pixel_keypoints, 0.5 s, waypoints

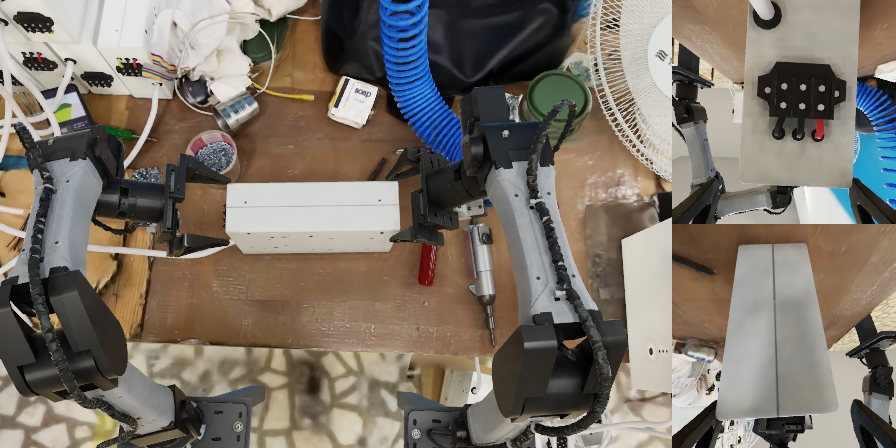R 88 -25 809, -63 24 74, 3 96 -29, 93. L -168 -19 805, 89 11 44, -3 -96 29, 93. Camera 953, 0 -24 -97

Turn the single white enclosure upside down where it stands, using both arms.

R607468624544443598548543607 L331484595409441574408543583
